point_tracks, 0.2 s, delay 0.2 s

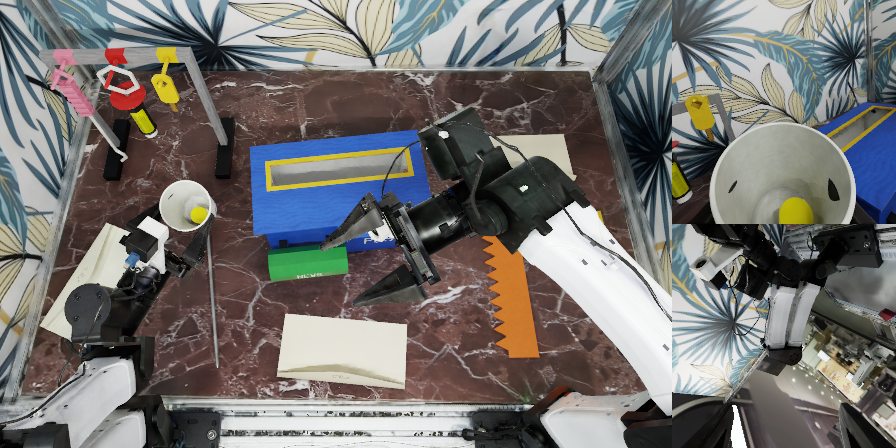R 13 53 549, -88 48 7, 48 84 27, 77. L -219 -19 715, 48 -85 21, 87 49 1, 65. Camera 867, -2 -40 -92
0: (441.3, 220.8, 0.540)
1: (326.7, 235.4, 0.535)
2: (366.8, 304.7, 0.562)
10: (142.8, 282.3, 0.689)
11: (213.6, 225.6, 0.715)
12: (163.6, 197.3, 0.714)

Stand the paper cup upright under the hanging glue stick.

0: (441.5, 220.4, 0.539)
1: (326.5, 234.9, 0.534)
2: (366.8, 304.4, 0.561)
10: (132.3, 267.7, 0.759)
11: (178.1, 207.5, 0.820)
12: (135.1, 202.0, 0.822)
